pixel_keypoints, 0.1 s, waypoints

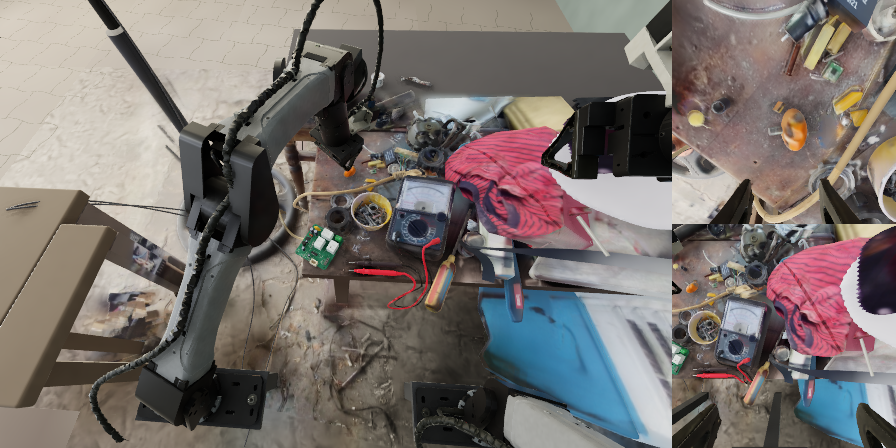R 287 -72 302, 5 -4 100, 100 3 -5, 93. L 12 -146 635, 13 37 92, 67 65 -36, 46. Camera 564, -2 -46 -89

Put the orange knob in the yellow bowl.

R890348500 L504358509523419511500395510
